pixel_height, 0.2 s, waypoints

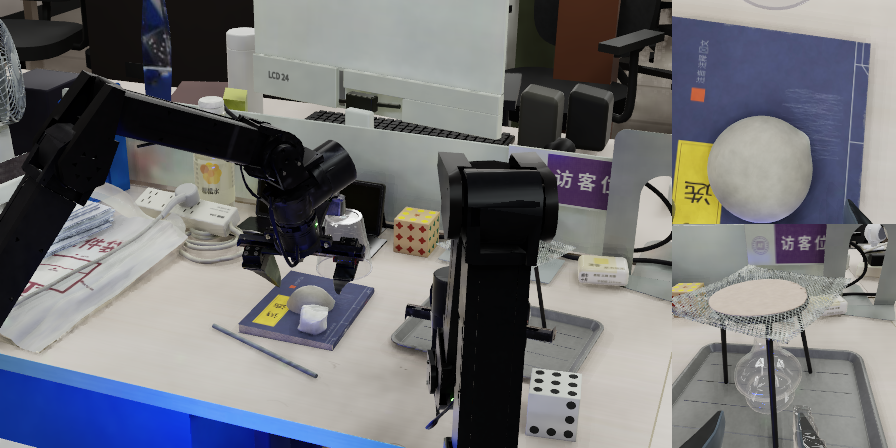R 185 586 1139, 32 14 94, 94 2 -33, 35. L -38 647 1313, 12 90 42, 97 0 -26, 82. Camera 699, 0 39 92, 100 0 0

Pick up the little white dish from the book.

R492303113500500500501 L309290040500500500501
